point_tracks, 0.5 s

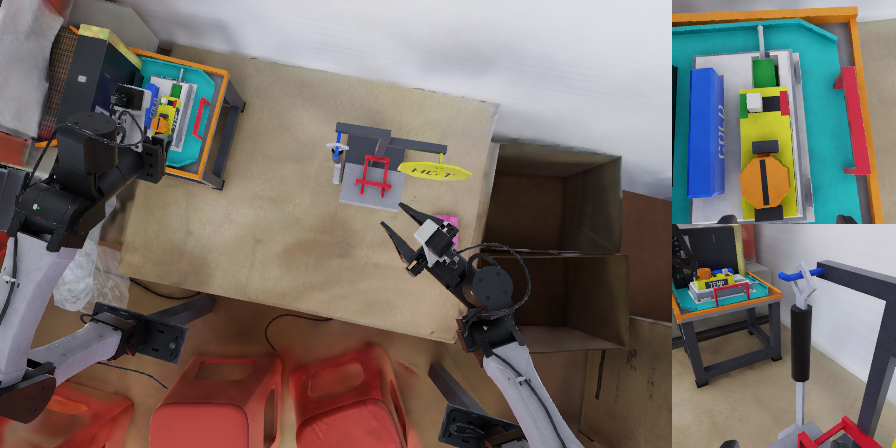R 100 -10 755, -72 -68 15, 69 -72 4, 40. L -309 -151 773, 18 -56 81, 96 28 -2, 44. Camera 1010, 0 -6 -100
0: (450.4, 268.1, 0.737)
1: (383.8, 231.0, 0.754)
2: (408.6, 205.1, 0.756)
10: (115.3, 168.3, 0.677)
11: (173.1, 140.8, 0.773)
12: (137.5, 130.5, 0.774)

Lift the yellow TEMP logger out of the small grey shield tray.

0: (450.5, 268.1, 0.737)
1: (384.0, 230.9, 0.753)
2: (408.5, 205.2, 0.756)
10: (109.8, 166.2, 0.665)
11: (166.5, 131.0, 0.754)
12: (129.0, 122.9, 0.755)
